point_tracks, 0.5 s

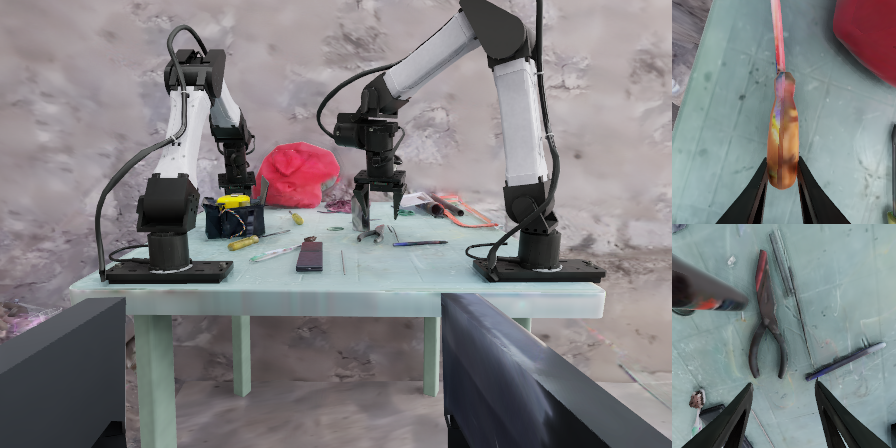R 99 -25 901, 7 92 39, 95 6 -32, 60. L -284 -58 1187, -8 79 61, 96 -11 26, 27. Camera 236, 0 -98 -21
0: (379.2, 159.7, 0.854)
1: (363.3, 211.7, 0.914)
2: (398.8, 213.7, 0.888)
10: (235.7, 168.5, 1.114)
11: (246.9, 203.5, 1.193)
12: (230.5, 205.0, 1.181)

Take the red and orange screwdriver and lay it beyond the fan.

0: (379.2, 160.0, 0.854)
1: (363.6, 212.0, 0.914)
2: (398.9, 213.8, 0.889)
10: (236.1, 175.9, 1.116)
11: (240.9, 212.0, 1.187)
12: (233.8, 212.4, 1.182)
